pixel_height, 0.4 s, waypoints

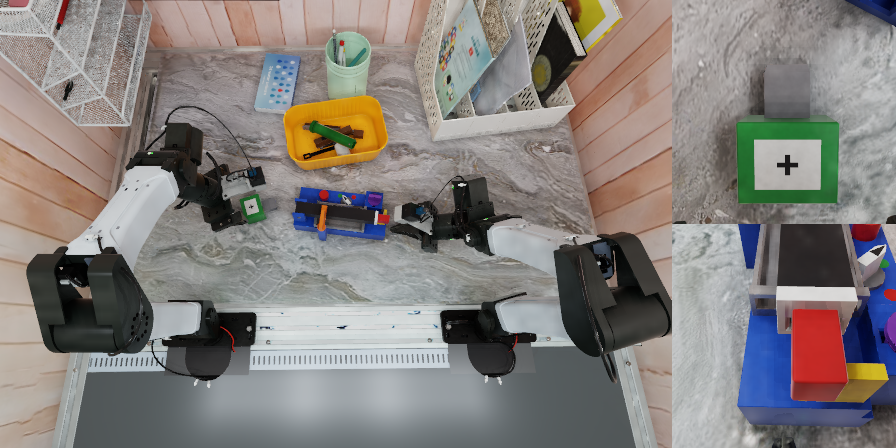R 129 775 232, -85 53 9, 11 0 99, 0. L -227 738 282, 32 94 11, 32 0 -95, 84. Camera 808, -1 95 30, 100 1 0

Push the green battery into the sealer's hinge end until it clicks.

R396230032500500499500 L238204070500500500501
